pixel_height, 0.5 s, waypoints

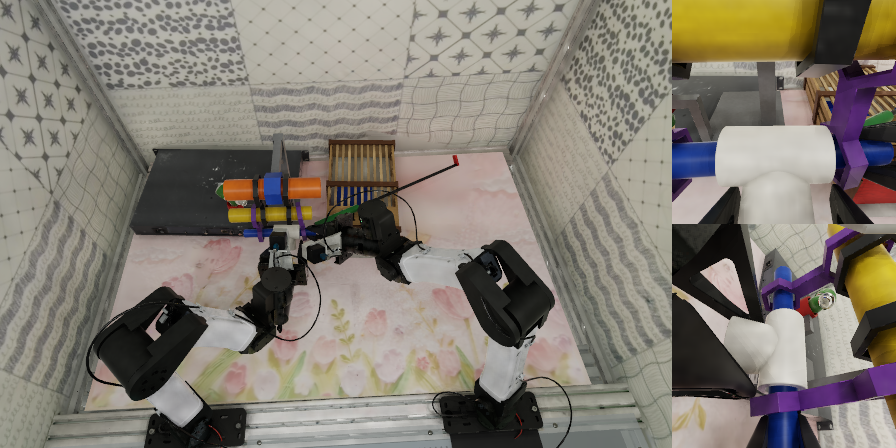R -69 776 510, -87 30 40, -2 -81 59, 19. L -124 796 488, 6 17 98, 100 -2 -6, 56. Camera 928, -2 82 57, 100 2 0

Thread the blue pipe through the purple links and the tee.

R312233151499500500481 L286247128499496502501
